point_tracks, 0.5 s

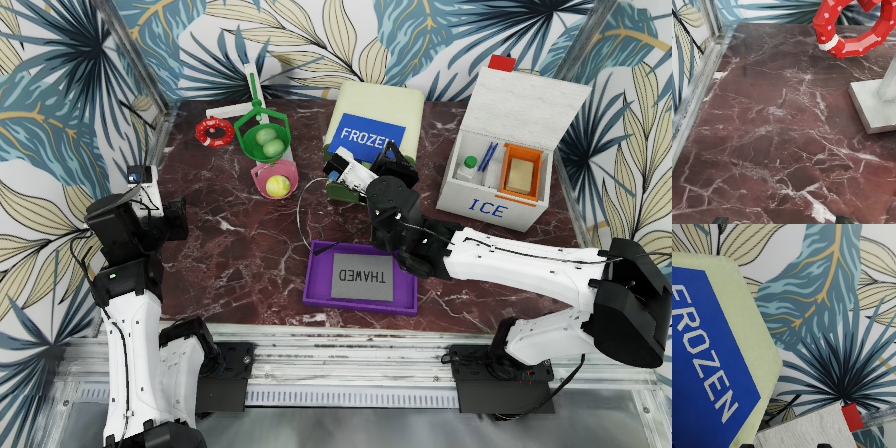R 93 -130 695, 5 -83 56, 40 -50 -77, 26. L -333 -41 754, -6 -53 84, 100 -7 3, 45. Camera 844, -2 -48 -88
0: (388.4, 205.5, 0.628)
1: (380.4, 161.2, 0.712)
2: (393.0, 145.1, 0.677)
10: (147.5, 237.3, 0.652)
11: (185.7, 202.5, 0.755)
12: (153.0, 204.5, 0.753)

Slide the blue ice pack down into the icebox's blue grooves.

0: (389.5, 237.1, 0.680)
1: (374.9, 187.9, 0.753)
2: (376.9, 175.0, 0.712)
10: (147.6, 237.3, 0.652)
11: (185.9, 202.5, 0.755)
12: (152.9, 204.5, 0.753)
